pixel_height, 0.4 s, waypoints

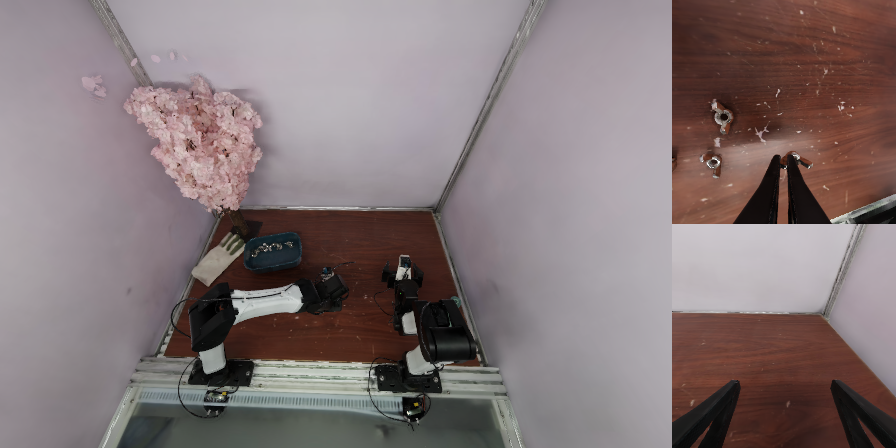R 245 820 456, 16 22 96, 99 -7 -15, 93. L -21 863 331, 26 91 32, 97 -25 -8, 9. Camera 930, -1 77 63, 100 1 0

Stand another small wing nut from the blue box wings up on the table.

R401266111 L339309040501505497491
